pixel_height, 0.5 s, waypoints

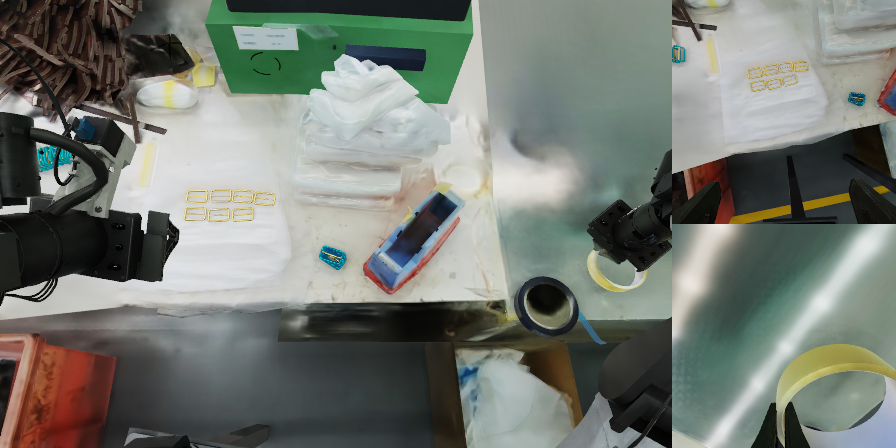R 467 681 243, 9 99 8, 60 1 -80, 7. L -230 433 176, 9 88 47, 98 -1 -17, 91. Camera 743, 0 92 39, 100 0 0

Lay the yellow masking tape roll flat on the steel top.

R595253032500498504493 L134231309500500500501
